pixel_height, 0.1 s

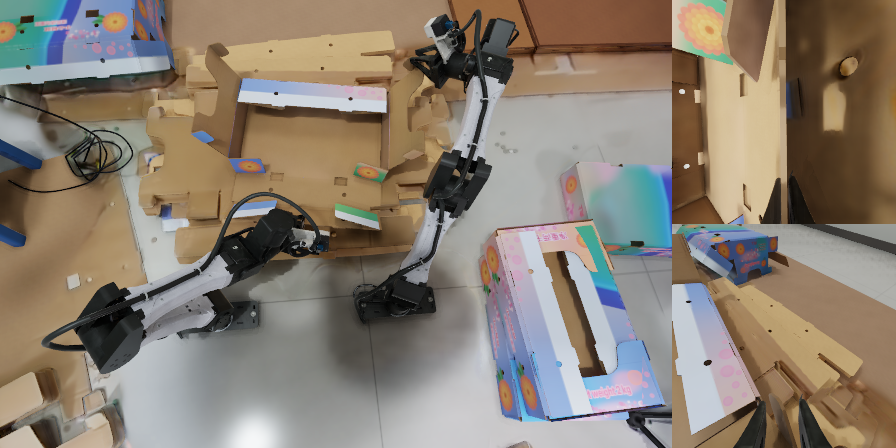R 218 702 708, -73 36 59, 59 -12 80, 21. L -61 890 357, 44 61 65, -7 75 -66, 3. Camera 1017, 3 93 36, 100 -3 0

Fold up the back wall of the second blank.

R418056321521491484495 L301219127500499502497
